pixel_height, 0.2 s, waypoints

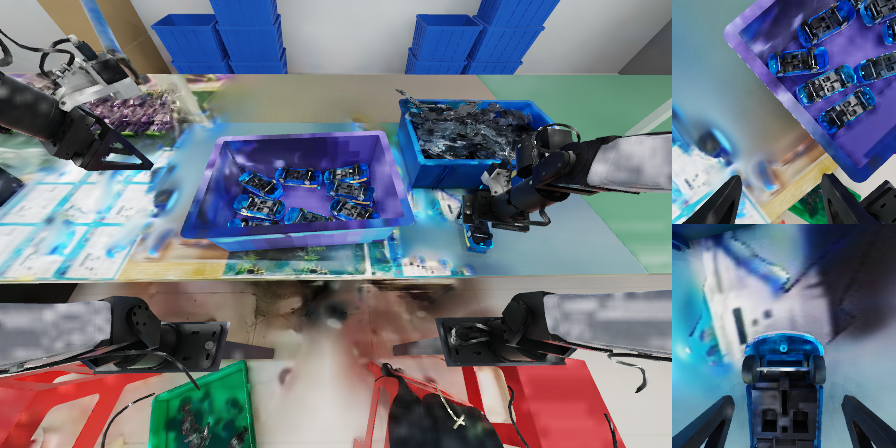R 356 423 287, 5 96 29, 98 1 -18, 87. L -346 233 292, 29 89 36, 79 -1 -61, 64. Camera 458, 1 84 55, 100 -1 0

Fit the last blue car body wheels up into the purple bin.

R478221034499501499501 L134155225500500500499
